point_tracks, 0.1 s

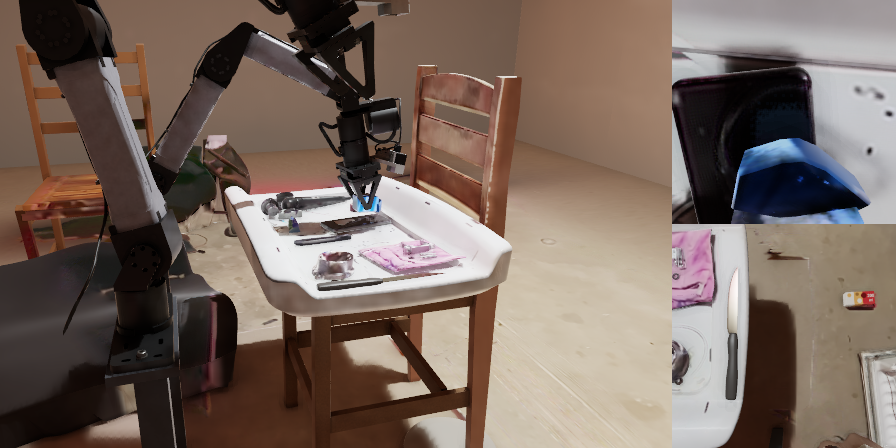R 20 -170 660, 47 80 38, 29 27 -92, 92. L 60 -49 1193, 17 93 34, 38 25 -89, 38. Camera 345, -1 -96 -28
0: (304.2, -9.3, 0.614)
1: (339.1, 83.7, 0.711)
2: (368.3, 86.8, 0.608)
10: (354.8, 148.9, 1.153)
11: (369.1, 204.6, 1.167)
12: (357.9, 198.9, 1.219)

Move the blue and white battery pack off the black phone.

0: (304.1, -9.3, 0.614)
1: (339.0, 83.7, 0.711)
2: (368.2, 86.7, 0.608)
10: (356.3, 148.6, 1.113)
11: (370.1, 206.2, 1.130)
12: (359.0, 200.5, 1.178)
